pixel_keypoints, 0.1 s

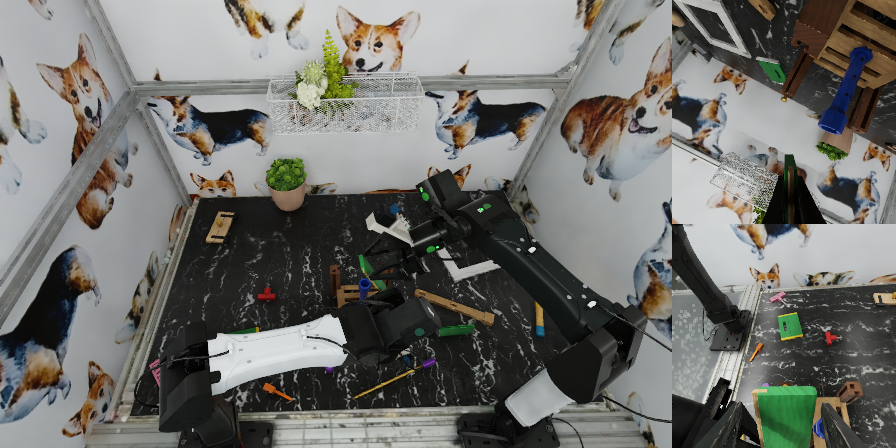R 72 78 685, -86 43 28, -9 -66 75, 59. L 103 150 739, 16 -27 95, -87 42 26, 8. Camera 891, -1 -64 -76

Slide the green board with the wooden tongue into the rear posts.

R601513491549577488540530494 L546650500544607499552602501
